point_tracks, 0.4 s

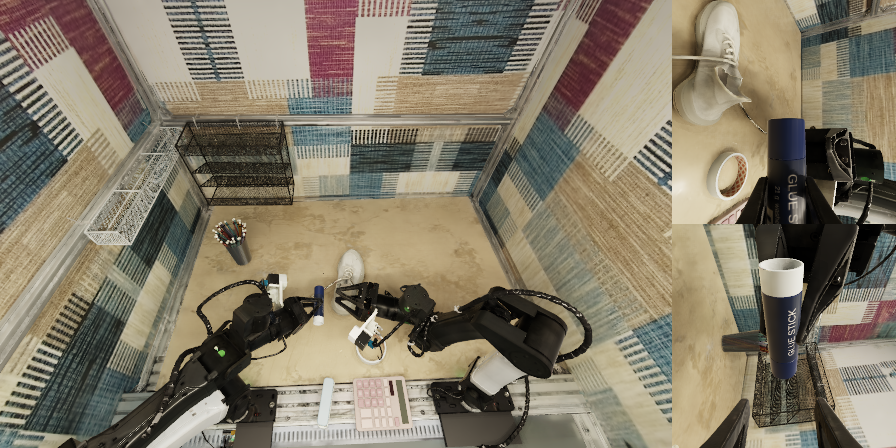R 13 187 735, -97 -21 11, 7 -67 -74, 45. L -51 203 711, 74 -20 65, 43 -61 -67, 24. Camera 879, -1 -64 -77
0: (387.0, 307.2, 0.722)
1: (340.2, 301.8, 0.759)
2: (342.2, 289.7, 0.711)
10: (273.5, 325.6, 0.633)
11: (319.0, 301.2, 0.696)
12: (312.3, 308.5, 0.726)

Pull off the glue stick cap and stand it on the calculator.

0: (380.9, 303.5, 0.726)
1: (334.5, 299.0, 0.761)
2: (336.0, 287.2, 0.713)
10: (273.0, 325.5, 0.634)
11: (317.3, 301.9, 0.701)
12: (312.3, 307.5, 0.723)
